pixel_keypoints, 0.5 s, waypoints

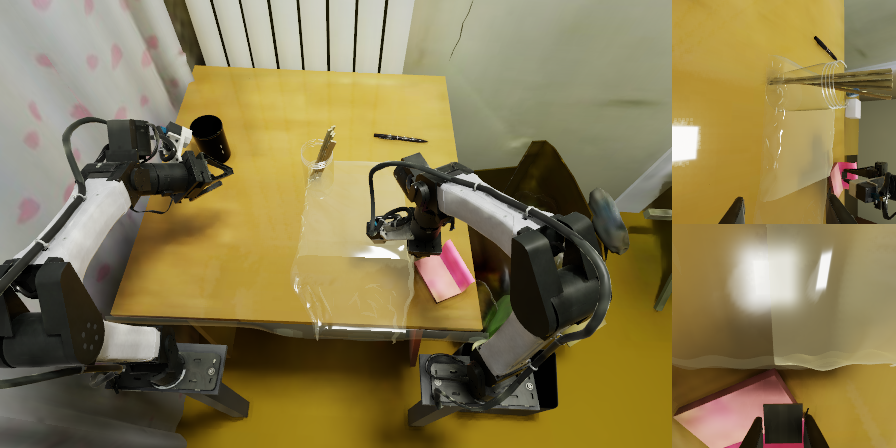R 178 54 873, 2 48 88, 6 -88 48, 22. L -234 -96 820, 66 -12 74, 65 -39 -65, 43. Camera 841, 0 -51 -86

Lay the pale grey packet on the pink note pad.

R606531488605579488598557486 L329434500395418497378441502
